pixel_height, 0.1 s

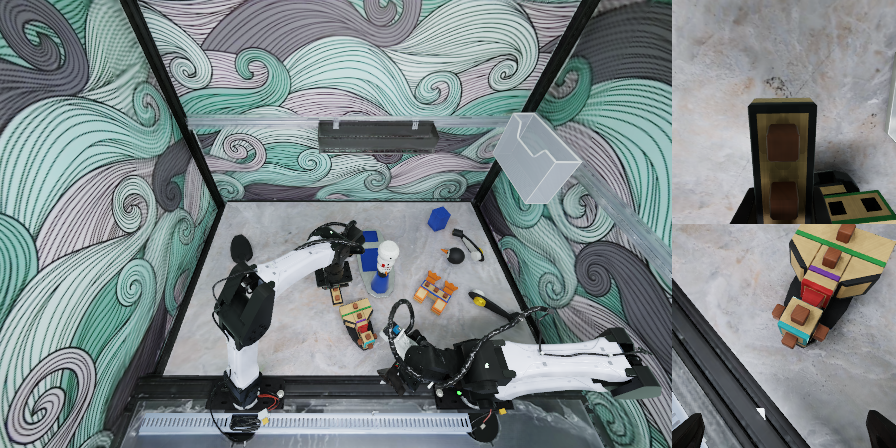R 150 757 203, -51 78 36, 66 10 74, 98. L -1 765 414, -2 100 9, 98 0 20, 31. Camera 869, 0 75 66, 100 0 0

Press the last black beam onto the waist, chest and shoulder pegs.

R392359111512490507501 L339290126502492501469
